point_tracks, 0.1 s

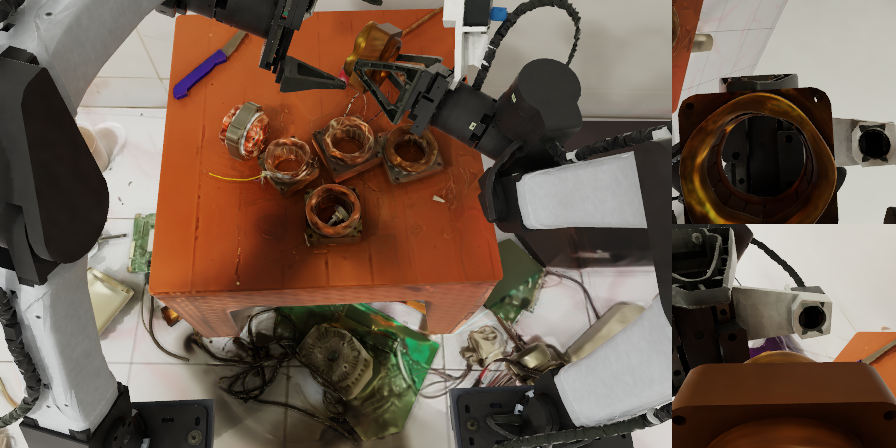R 45 -180 538, -85 -51 14, 38 -40 84, 71. L 18 -195 510, 93 25 28, 37 -73 -57, 92. Camera 615, 2 -37 -93
0: (468.8, 116.2, 0.522)
1: (362.1, 70.6, 0.500)
2: (386.9, 60.9, 0.576)
10: (243.2, -0.3, 0.476)
11: (374.3, -10.0, 0.478)
12: (333.1, 89.3, 0.542)

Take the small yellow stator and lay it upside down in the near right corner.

0: (481.4, 128.7, 0.513)
1: (378.5, 83.0, 0.521)
2: (393.9, 79.8, 0.563)
10: (218.1, 23.9, 0.476)
11: (349.4, 16.8, 0.479)
12: (309.1, 114.1, 0.540)
